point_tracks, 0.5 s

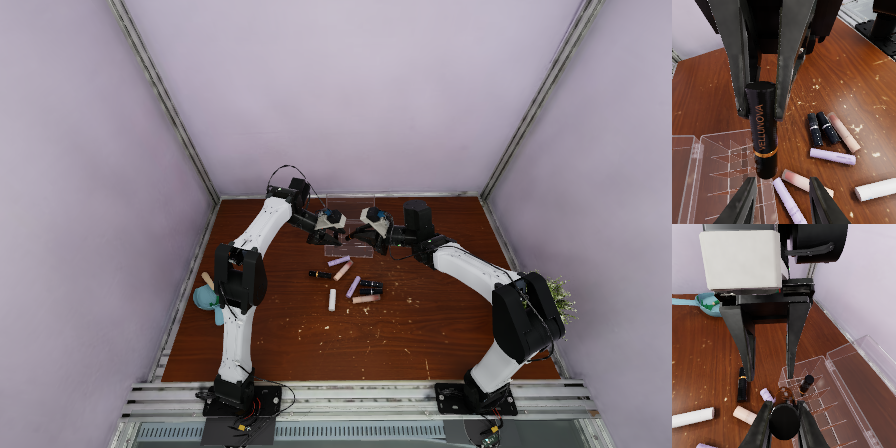R 67 26 835, -88 -6 46, 30 -83 47, 18. L 12 41 865, 84 43 32, -25 85 -47, 40. Camera 872, -2 -63 -77
0: (398.8, 236.0, 0.780)
1: (356.9, 238.3, 0.826)
2: (360.3, 227.5, 0.844)
10: (305.5, 220.5, 0.826)
11: (337.6, 246.2, 0.851)
12: (342.4, 229.2, 0.879)

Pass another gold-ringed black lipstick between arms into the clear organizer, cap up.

0: (382.4, 220.1, 0.801)
1: (351.8, 226.1, 0.888)
2: (355.0, 221.8, 0.898)
10: (293.6, 225.8, 0.811)
11: (316.0, 256.5, 0.864)
12: (321.2, 240.3, 0.898)
